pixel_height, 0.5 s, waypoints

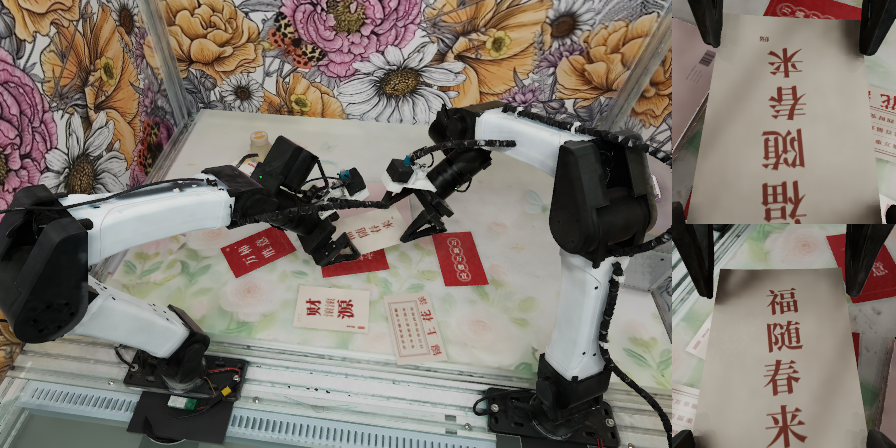R 115 582 516, -70 66 -26, -33 2 94, 89. L 13 583 480, 66 72 23, 37 -5 -93, 94. Camera 723, 0 76 66, 100 0 0

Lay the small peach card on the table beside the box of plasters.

R400221134503499494494 L345227160504501495501
